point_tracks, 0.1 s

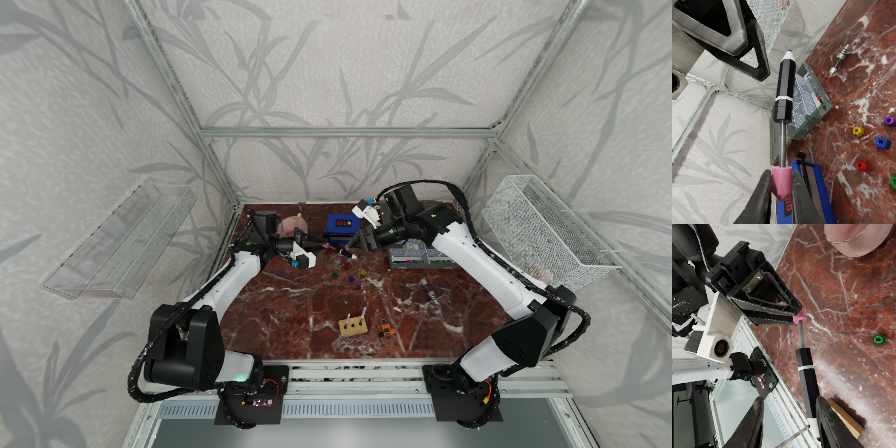R 46 65 611, -81 36 46, 52 7 85, 35. L -41 67 670, 96 2 27, -11 94 32, 13. Camera 798, -1 -63 -77
0: (391.1, 232.7, 0.555)
1: (347.6, 247.1, 0.587)
2: (356.2, 246.6, 0.634)
10: (283.5, 245.5, 0.637)
11: (322.3, 250.0, 0.675)
12: (323.3, 240.4, 0.665)

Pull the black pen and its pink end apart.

10: (282.5, 242.5, 0.630)
11: (322.2, 245.3, 0.663)
12: (322.8, 239.5, 0.656)
